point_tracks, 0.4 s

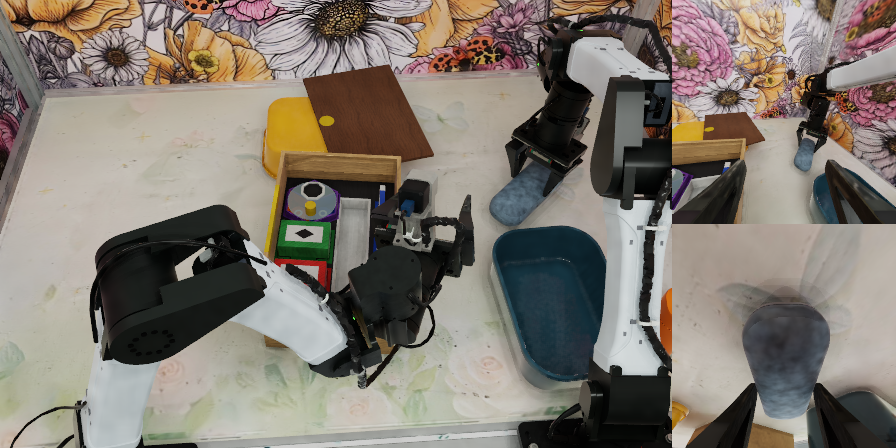R 328 -73 1035, -10 69 72, 72 55 -43, 58. L 127 -31 787, 34 -79 51, 92 17 -35, 77. Camera 813, 0 -61 -79
0: (557.6, 122.3, 0.950)
1: (512.6, 168.5, 1.052)
2: (552.5, 192.7, 1.018)
10: (409.4, 278.5, 0.726)
11: (474.2, 205.9, 0.770)
12: (399.5, 194.0, 0.805)

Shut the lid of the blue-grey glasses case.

0: (559.2, 132.6, 0.959)
1: (526.3, 186.7, 1.049)
2: (545.8, 198.2, 1.030)
10: (409.7, 278.3, 0.726)
11: (474.6, 205.8, 0.770)
12: (399.6, 193.7, 0.805)
